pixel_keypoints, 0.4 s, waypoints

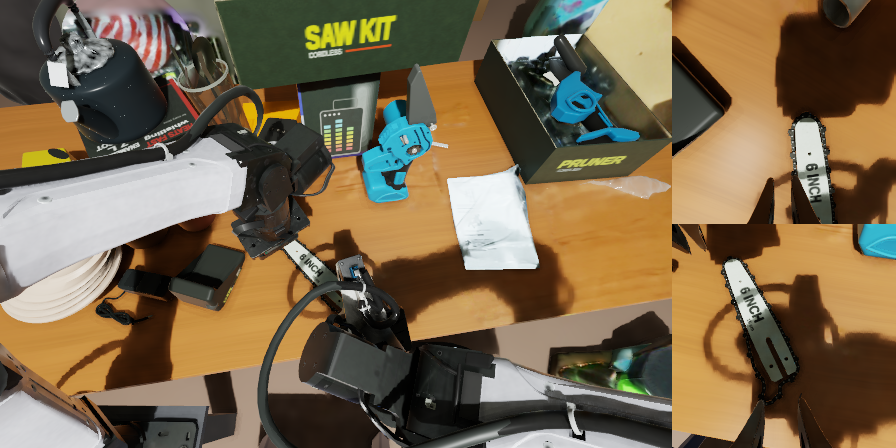R 29 134 484, -19 -20 96, 95 -29 12, 22. L -105 31 544, -10 35 93, 81 -52 28, 10. Camera 556, -1 -49 -87

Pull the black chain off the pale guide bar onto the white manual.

R521729534494653527517645524 L454487589465532558457541561
